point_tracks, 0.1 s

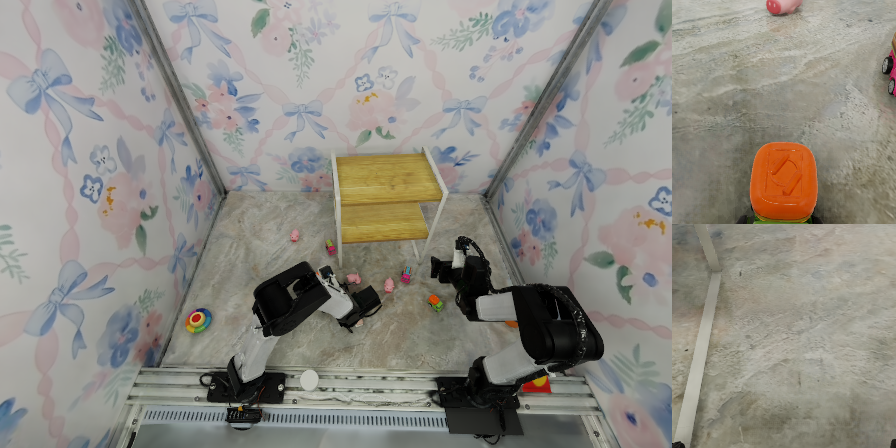R 373 121 939, -2 -41 91, 100 1 2, 93. L -43 201 941, -45 -35 82, 87 -39 30, 26. Camera 869, -1 -63 -78
0: (462.2, 281.1, 0.829)
1: (430.2, 259.8, 0.938)
2: (463.4, 260.0, 0.940)
10: (339.6, 304.5, 0.843)
11: (329.4, 280.3, 0.948)
12: (317.2, 286.6, 0.934)

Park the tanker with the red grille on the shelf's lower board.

0: (462.2, 281.0, 0.829)
1: (430.2, 259.8, 0.937)
2: (463.4, 259.9, 0.940)
10: (340.0, 304.2, 0.842)
11: (329.2, 280.3, 0.947)
12: (318.1, 286.1, 0.935)
